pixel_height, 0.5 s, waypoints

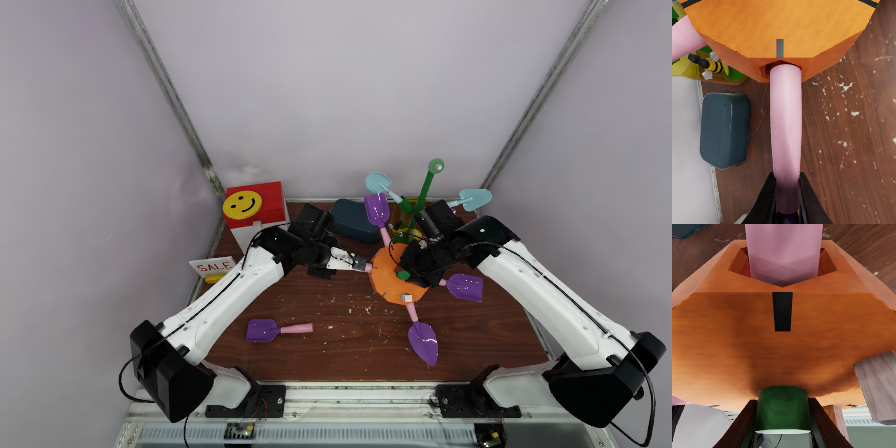R 174 570 305, -34 93 18, 74 38 -56, 32. L 4 574 345, 50 81 31, -21 46 -86, 18. Camera 800, -1 77 64, 100 1 0

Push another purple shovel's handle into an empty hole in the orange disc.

R401273234500498503468 L343261230501503497482
